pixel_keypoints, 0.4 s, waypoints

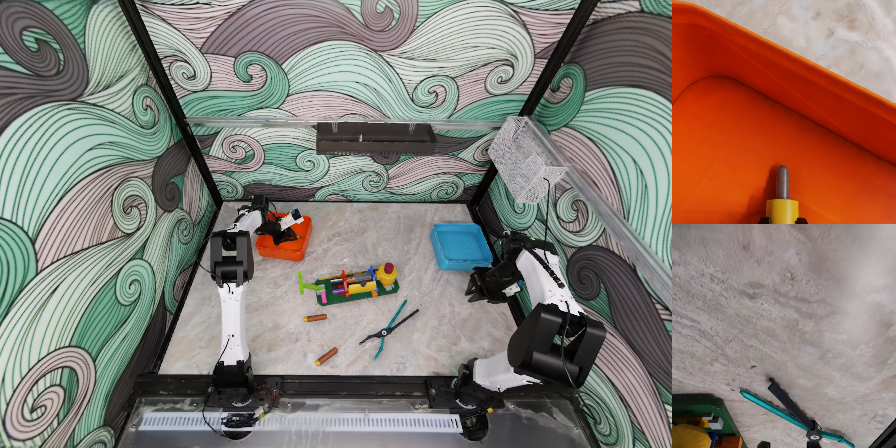R 395 214 805, -29 61 74, 10 79 -61, 18. L -166 51 1091, 63 32 71, 35 70 -63, 13. Camera 887, 1 -65 -76

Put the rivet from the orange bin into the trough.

R663580500632601497635615503 L431491423457512435456506428
